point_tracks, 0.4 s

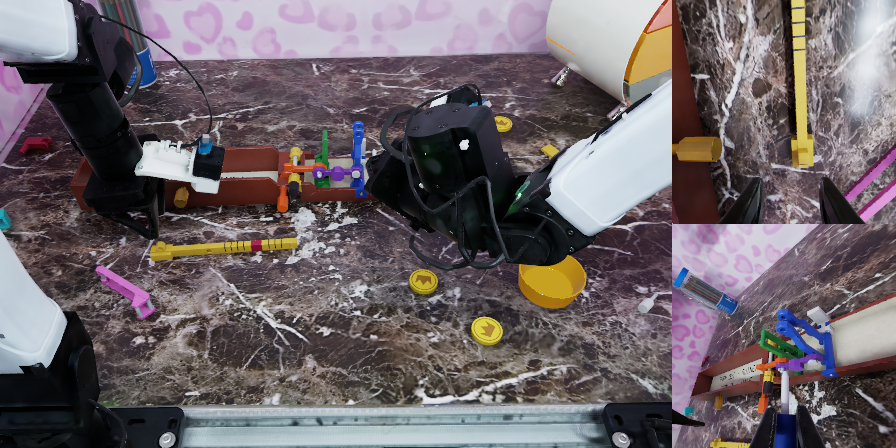R 52 -66 661, -41 -33 85, 73 44 52, 12. L -225 -7 686, 16 68 71, 2 72 -69, 38. Camera 540, -2 -70 -72
0: (436.8, 197.6, 0.559)
1: (370.4, 161.2, 0.652)
2: (389.1, 174.5, 0.669)
10: (108.0, 141.6, 0.601)
11: (147.5, 235.8, 0.666)
12: (157.2, 202.2, 0.706)

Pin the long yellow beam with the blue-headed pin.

0: (436.8, 197.5, 0.558)
1: (372.1, 162.3, 0.654)
2: (387.5, 173.3, 0.667)
10: (107.3, 144.1, 0.595)
11: (149.3, 238.6, 0.660)
12: (159.4, 204.8, 0.700)
